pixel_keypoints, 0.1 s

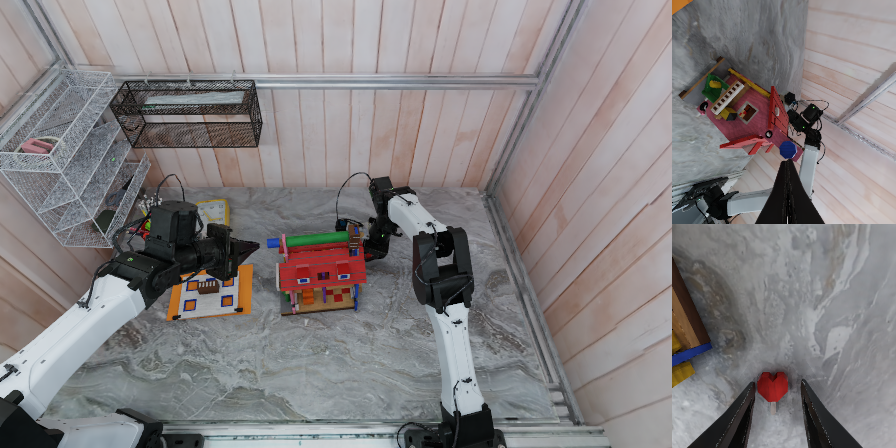R 89 78 1047, -26 56 78, 19 -77 61, 44. L -175 46 773, 62 -9 78, 10 -98 -20, 3. Camera 877, 0 -64 -77

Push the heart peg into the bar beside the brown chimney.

R546509503530560499533530505 L365546500417527501416539499
